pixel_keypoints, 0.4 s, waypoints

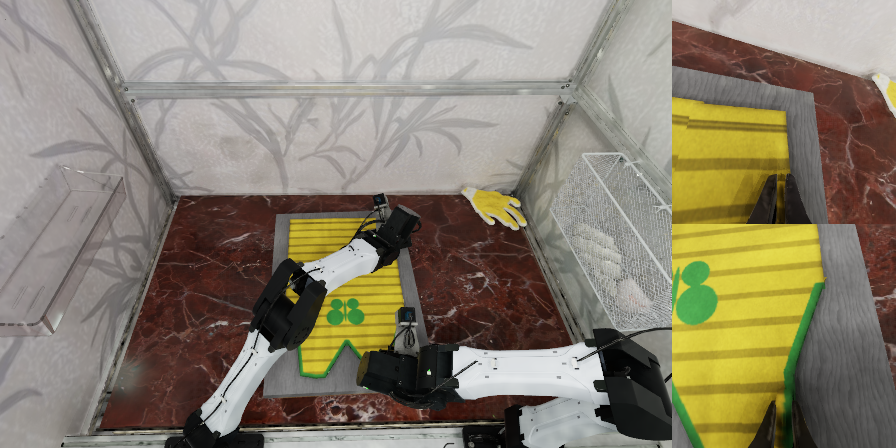R 127 277 800, -5 2 100, 100 5 5, 11. L 149 19 1021, 18 -21 96, 94 -24 -23, 8. Camera 897, 0 -65 -76

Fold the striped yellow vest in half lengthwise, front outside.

R574722486555691488563690487 L552521489557504491550506490
